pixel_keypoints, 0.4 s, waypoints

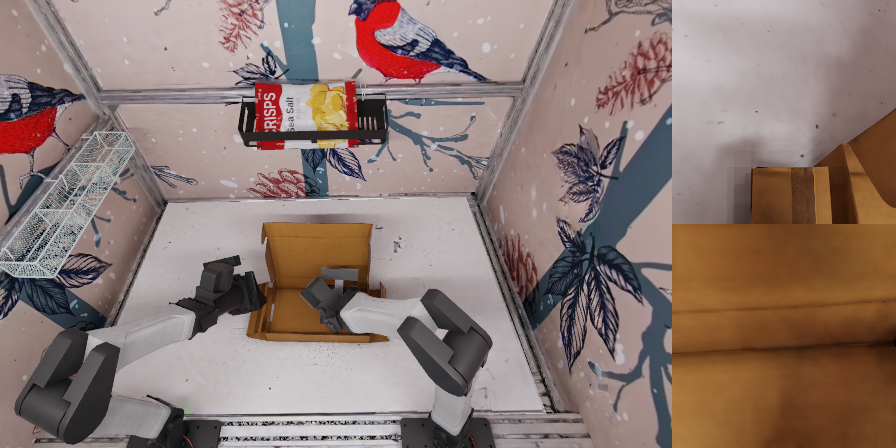R 10 253 931, 7 2 100, 100 5 -7, 41. L -217 216 932, 30 -7 95, 92 -22 -31, 43. Camera 887, -2 -65 -76

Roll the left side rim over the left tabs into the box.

R502659500492641500516643499 L396643484425620497406626484
